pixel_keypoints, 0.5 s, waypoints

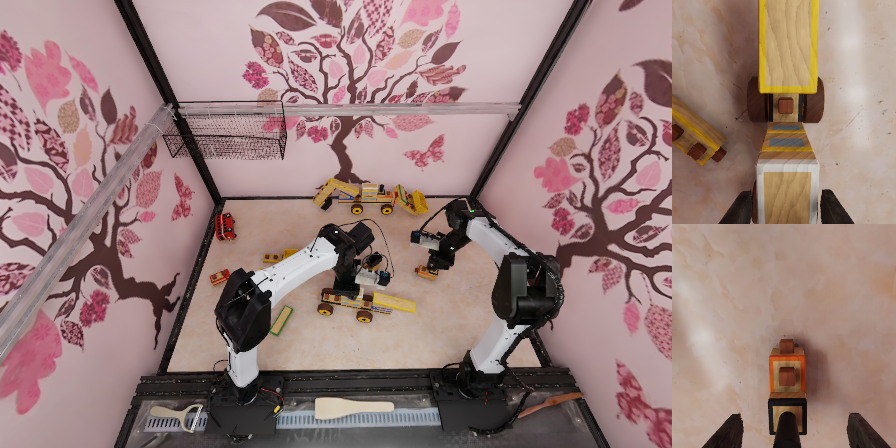R 323 121 921, -25 53 81, 33 -74 59, 58. L 51 196 805, 23 65 72, -18 76 -63, 37. Camera 887, 0 -63 -77

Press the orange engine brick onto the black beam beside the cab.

R605542554585581545588550550 L508563491515614484518578501
